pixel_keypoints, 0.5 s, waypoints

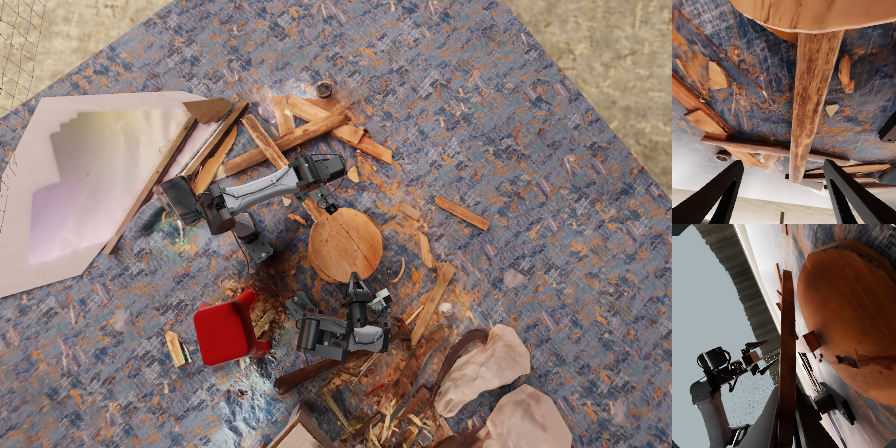R 56 163 1282, -8 -92 38, -32 39 86, 12. L -77 -128 1291, -4 -5 100, -80 61 0, 80. Camera 1418, 0 -17 -99

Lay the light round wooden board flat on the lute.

R523631534518575544517578535 L475435500462454500489423500
